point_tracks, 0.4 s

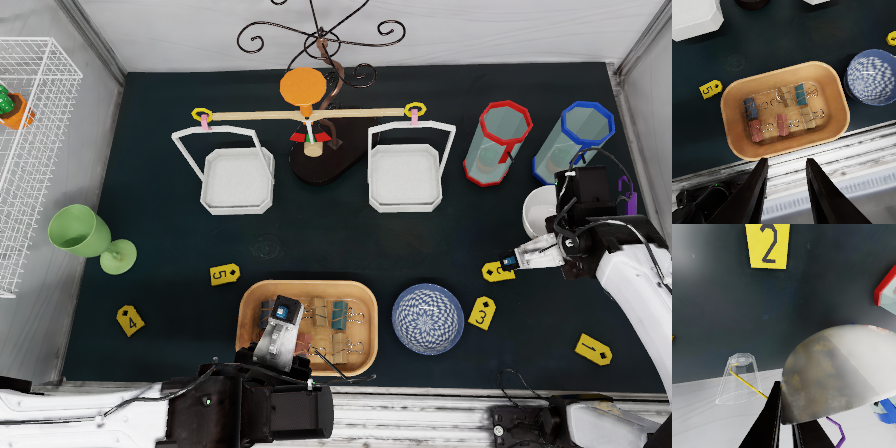R 400 35 789, 38 5 93, -26 -95 16, 6. L -72 199 691, 20 -11 98, 96 24 -17, 36. Camera 876, -7 -39 -92
0: (579.9, 243.5, 0.678)
1: (574.9, 251.9, 0.787)
2: (569.5, 236.9, 0.791)
10: (258.6, 395.1, 0.574)
11: (305.3, 363.1, 0.687)
12: (269.9, 352.3, 0.696)

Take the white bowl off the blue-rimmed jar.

0: (574.2, 238.4, 0.702)
1: (571.9, 244.8, 0.810)
2: (568.2, 233.7, 0.813)
10: (258.7, 395.1, 0.575)
11: (305.4, 363.1, 0.687)
12: (269.9, 352.2, 0.696)
